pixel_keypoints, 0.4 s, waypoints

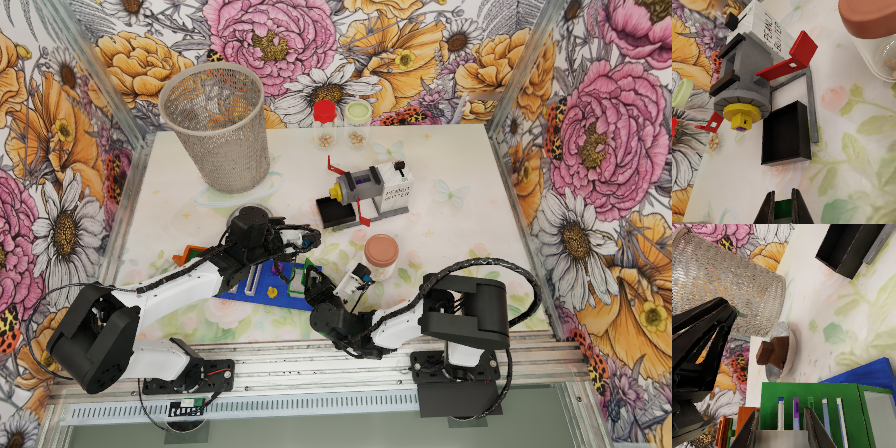R -51 117 898, -40 -65 65, 40 52 76, 28. L -74 13 906, 66 -27 70, 18 96 20, 12. Camera 937, 0 -51 -86

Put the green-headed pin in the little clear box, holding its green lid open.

R498634500475568503482579497 L413579462455561467451548480
